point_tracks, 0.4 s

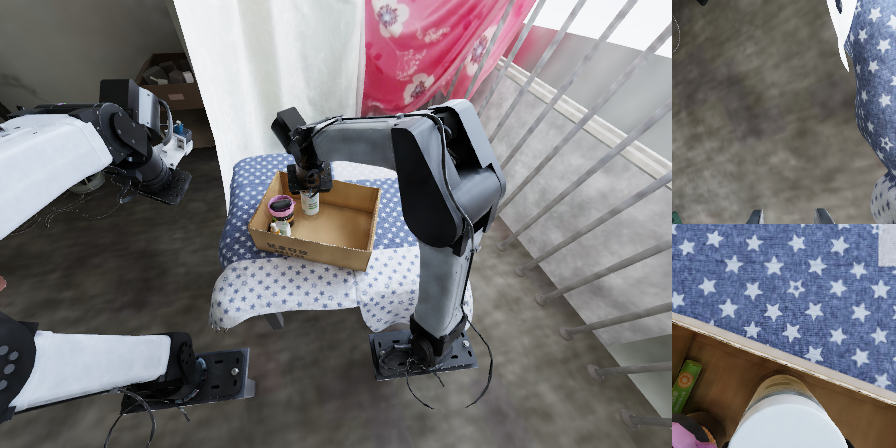R -70 -97 650, -11 16 98, 99 -9 12, 48. L -357 -67 512, -36 18 91, 89 37 27, 27. Camera 580, 4 -59 -80
0: (310.1, 170.9, 0.532)
1: (297.2, 188.7, 0.645)
2: (322.6, 186.9, 0.654)
10: (147.2, 170.6, 0.402)
11: (179.0, 196.9, 0.519)
12: (155.2, 187.9, 0.506)

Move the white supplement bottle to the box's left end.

0: (309.4, 166.7, 0.528)
1: (299.4, 183.5, 0.644)
2: (320.1, 182.2, 0.650)
10: (147.3, 170.6, 0.403)
11: (179.0, 196.9, 0.519)
12: (155.1, 187.9, 0.506)
